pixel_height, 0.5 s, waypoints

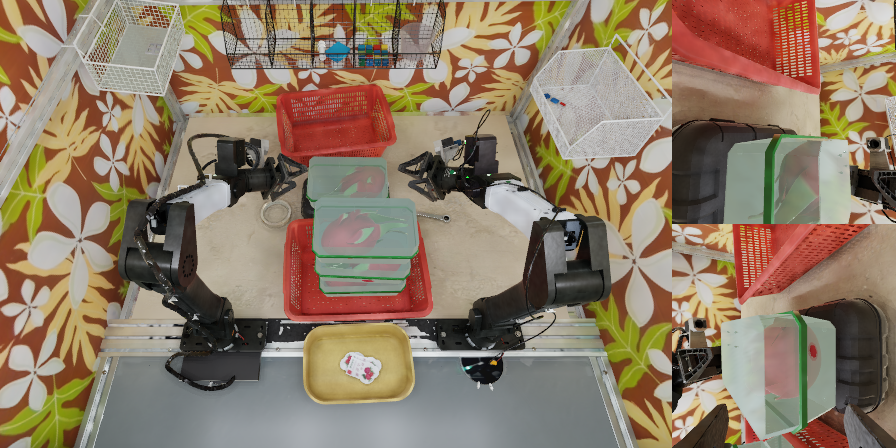R 173 719 541, -78 45 43, 49 87 -4, 71. L -109 739 557, 81 43 40, 47 -88 0, 73. Camera 887, -1 87 49, 100 1 0

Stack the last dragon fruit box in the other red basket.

R398179147502499502501 L297177147500500500499
